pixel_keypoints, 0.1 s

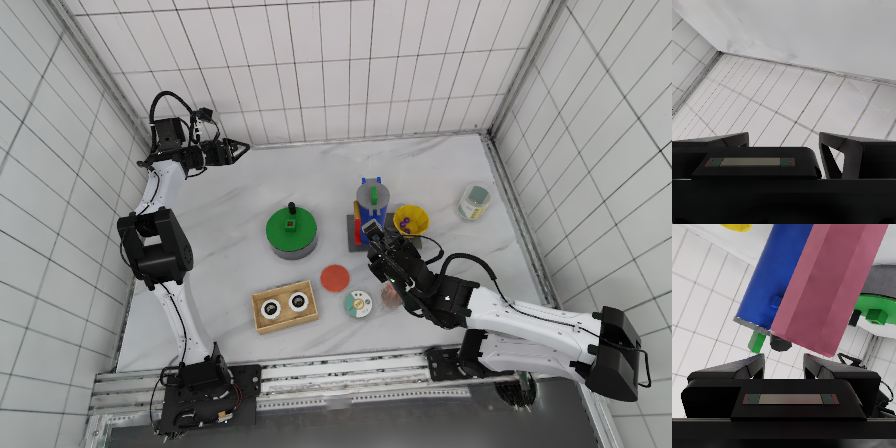R 101 31 811, -28 -59 76, -81 56 14, 37. L -267 -211 985, 72 -31 62, -68 -13 72, 67. Camera 933, -2 -50 -86

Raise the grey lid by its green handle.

R567576502555512505537530504 L380405469418385453430395456
